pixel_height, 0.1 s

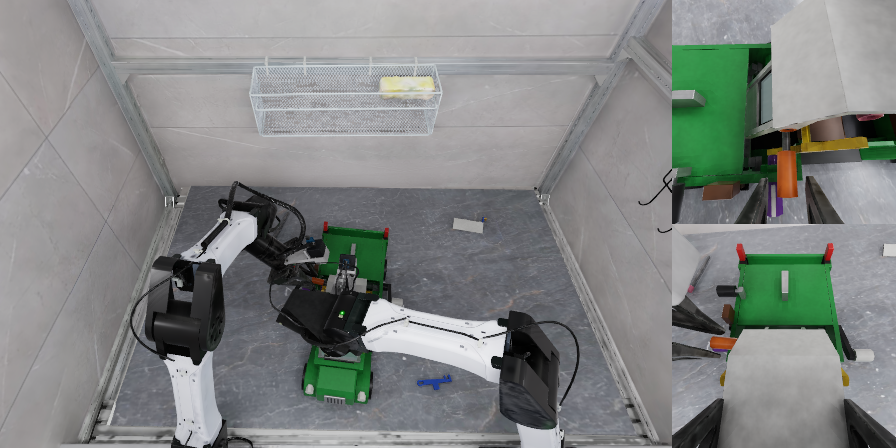R 15 726 388, 9 68 73, 99 1 -13, 84. L -60 772 467, 69 71 -14, -17 -3 -98, 29. Camera 899, 0 78 63, 100 0 0

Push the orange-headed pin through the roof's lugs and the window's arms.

R344301174500500500459 L311279131501499501501
